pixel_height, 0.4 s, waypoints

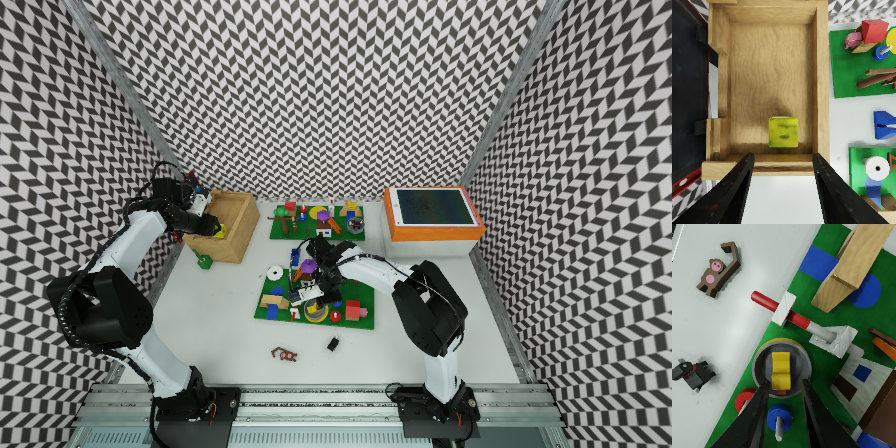R -65 736 297, -37 92 -15, -40 -1 92, 32. L -421 625 506, 6 86 50, 99 -1 -12, 58. Camera 795, -1 77 64, 100 1 0

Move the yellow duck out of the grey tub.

R319305046499501497499 L210228171500500500501
